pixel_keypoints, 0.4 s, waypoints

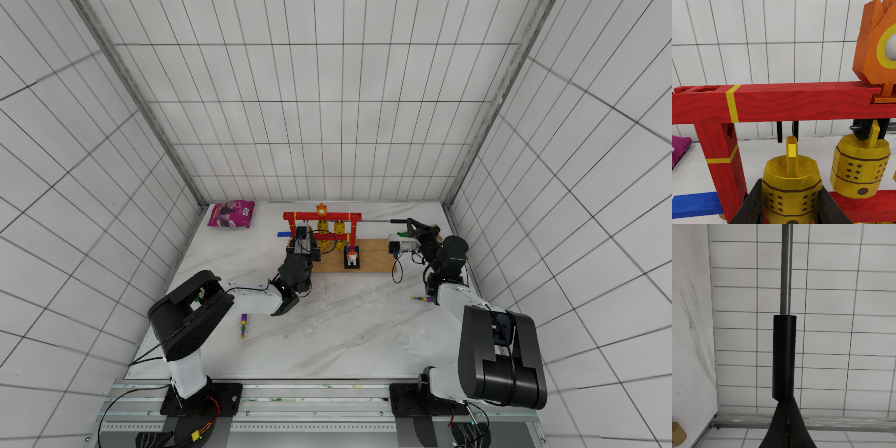R 236 -9 743, -32 -72 61, -2 -64 -77, 0. L -95 29 772, 3 -77 64, 100 3 -2, 36. Camera 794, -1 -64 -77

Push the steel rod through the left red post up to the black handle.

L467559504478512504465511504
